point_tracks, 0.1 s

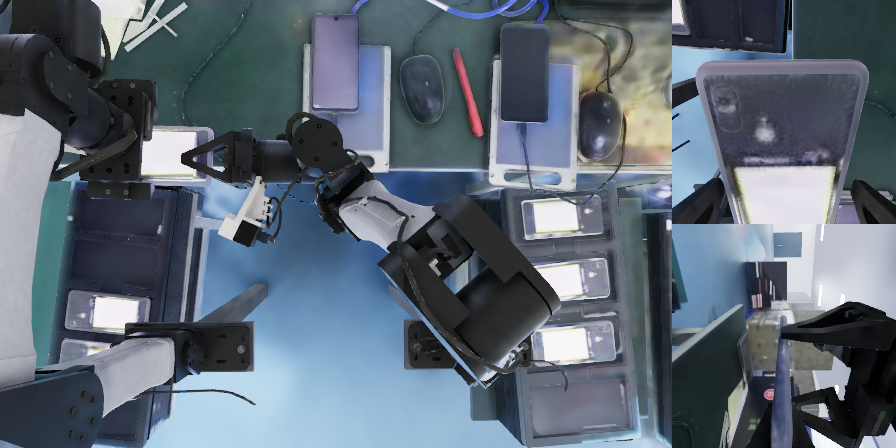R -191 -85 562, -100 -1 -1, 1 -5 -100, 9. L -249 -95 551, -2 5 100, 3 -100 5, 92. Camera 705, 2 -3 -100
0: (283.1, 161.8, 0.563)
1: (196.6, 162.6, 0.577)
2: (189.5, 158.3, 0.548)
10: (95.2, 125.2, 0.431)
11: (148.4, 109.5, 0.554)
12: (143.7, 194.0, 0.548)

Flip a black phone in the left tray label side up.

0: (283.1, 161.8, 0.563)
1: (195.5, 162.0, 0.572)
2: (190.6, 159.0, 0.552)
10: (95.2, 125.2, 0.431)
11: (148.2, 110.3, 0.554)
12: (143.6, 193.1, 0.548)
